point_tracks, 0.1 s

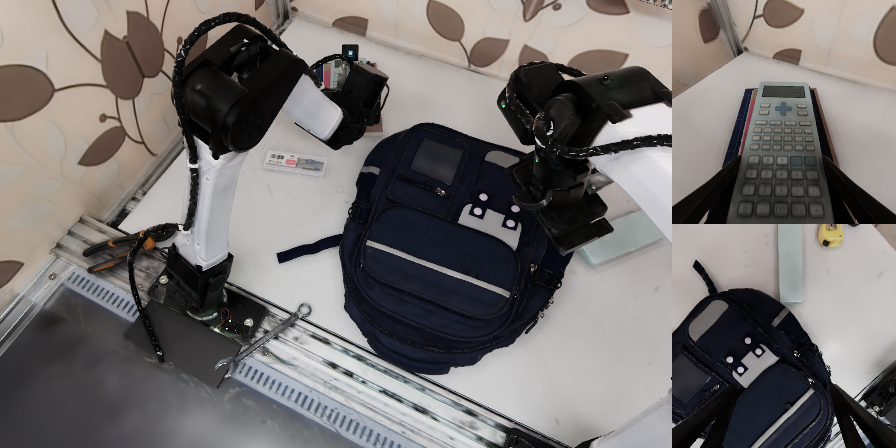R 304 -12 603, 37 35 86, 33 82 -48, 93. L 26 -264 902, 1 -50 87, 100 1 0, 78. Camera 706, 0 -49 -87
0: (559.7, 176.7, 0.500)
1: (530.9, 184.1, 0.630)
2: (576.6, 249.0, 0.577)
10: (349.3, 114.3, 0.798)
11: (371.6, 98.4, 0.901)
12: (324.9, 98.0, 0.902)

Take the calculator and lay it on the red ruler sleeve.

0: (559.8, 176.8, 0.500)
1: (530.8, 183.9, 0.630)
2: (576.7, 249.2, 0.576)
10: (346.7, 116.1, 0.806)
11: (363.6, 99.2, 0.911)
12: (324.0, 99.4, 0.908)
